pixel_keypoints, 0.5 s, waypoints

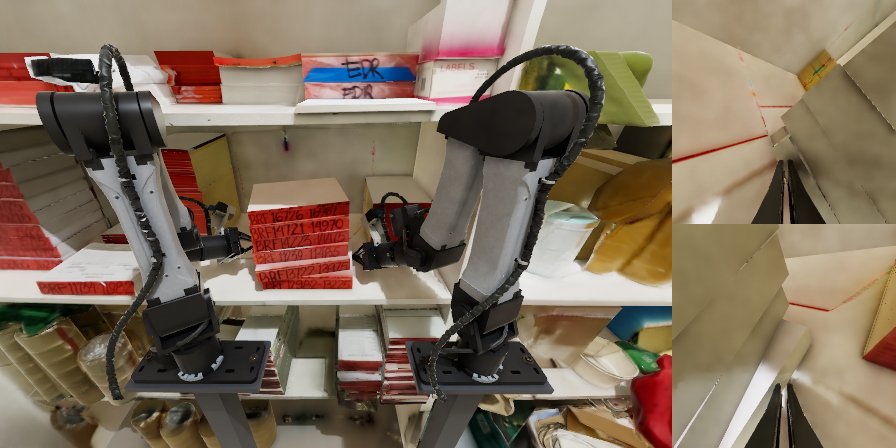R 56 87 658, -62 15 77, 78 2 63, 8. L -216 50 664, 68 -5 73, 67 -36 -65, 6. Camera 430, 0 -87 -49

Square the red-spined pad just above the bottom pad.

R555544511515548507525546514 L387525523436517500431523511
